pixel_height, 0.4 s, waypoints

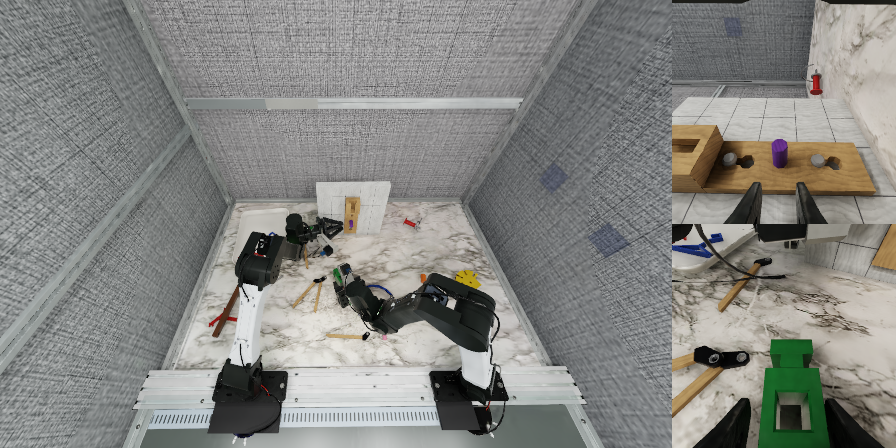R 22 773 369, -43 48 77, 87 1 49, 54. L 18 690 563, 96 -1 27, 1 100 0, 26. Camera 796, 0 77 64, 100 0 0

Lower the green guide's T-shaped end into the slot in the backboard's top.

R341281024501499500501 L340226107500500500501
